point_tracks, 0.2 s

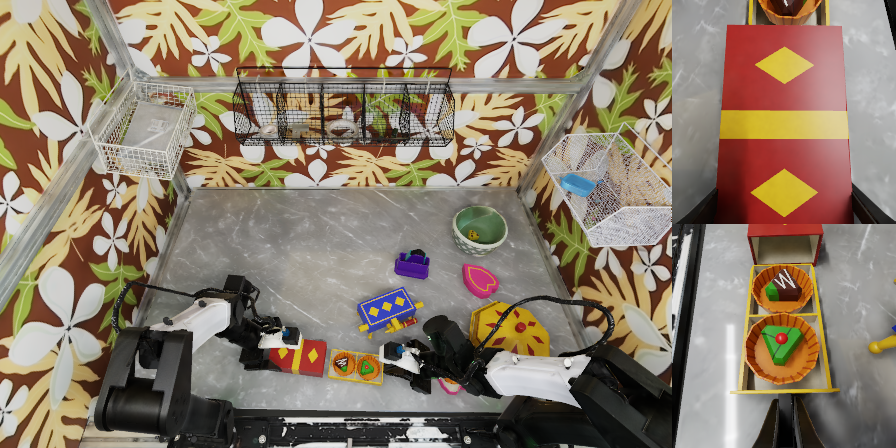R 127 342 836, -74 34 58, 13 -77 62, 8. L -134 309 856, 56 58 60, -13 77 -63, 73. Camera 888, 0 -63 -78
0: (436.4, 364.4, 0.766)
1: (389.9, 376.3, 0.827)
2: (390.3, 364.1, 0.845)
10: (244.6, 332.9, 0.785)
11: (275.4, 372.8, 0.827)
12: (284.3, 334.2, 0.886)

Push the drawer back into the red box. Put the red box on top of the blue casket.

0: (435.4, 362.5, 0.766)
1: (388.3, 372.0, 0.828)
2: (388.6, 363.3, 0.840)
10: (244.6, 332.9, 0.785)
11: (275.9, 370.5, 0.831)
12: (283.9, 336.2, 0.882)
